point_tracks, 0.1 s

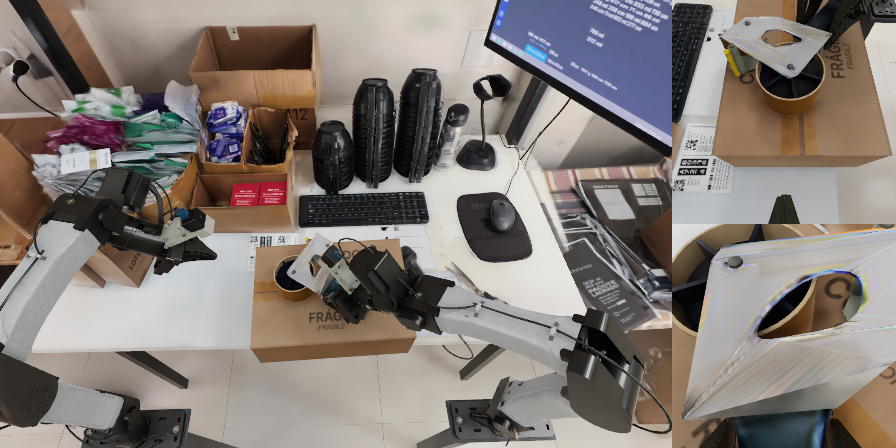R -2 143 811, -61 8 78, 58 -62 52, 51. L -244 62 745, 77 32 56, 7 82 -57, 0. Camera 911, -1 -55 -83
0: (374.4, 295.4, 0.717)
1: (324.9, 304.2, 0.792)
2: (344.7, 280.1, 0.830)
10: (145.9, 237.4, 0.678)
11: (209.8, 260.3, 0.739)
12: (210.9, 251.4, 0.751)

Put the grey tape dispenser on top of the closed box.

0: (376.4, 294.2, 0.722)
1: (334.4, 294.7, 0.811)
2: (343.7, 284.2, 0.827)
10: (145.9, 237.4, 0.678)
11: (209.8, 260.3, 0.739)
12: (211.0, 251.4, 0.751)
